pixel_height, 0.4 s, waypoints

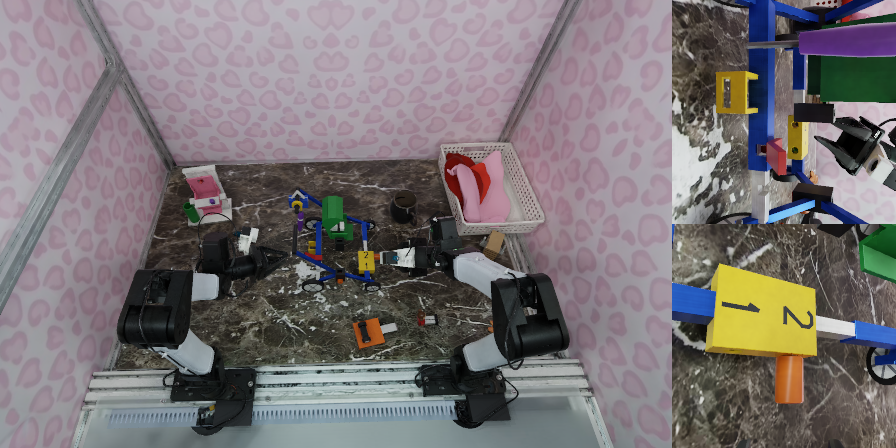R 162 907 494, -64 67 38, -1 -50 87, 36. L -150 891 481, 86 31 40, 32 -95 6, 28. Camera 986, 0 83 55, 100 0 0

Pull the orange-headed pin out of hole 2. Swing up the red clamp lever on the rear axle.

R393257079500499501501 L288259091498503496499
